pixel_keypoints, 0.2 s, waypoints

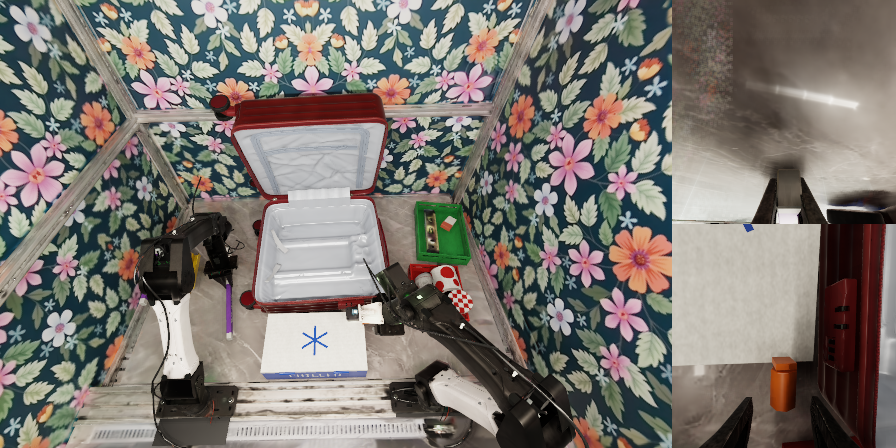R 108 261 798, -33 43 84, -5 -89 45, 43. L -363 204 984, 9 86 50, 97 -19 15, 14. Camera 897, -2 -64 -77

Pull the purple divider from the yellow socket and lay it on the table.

R562624474539657473537615478 L383549499397592493390594495
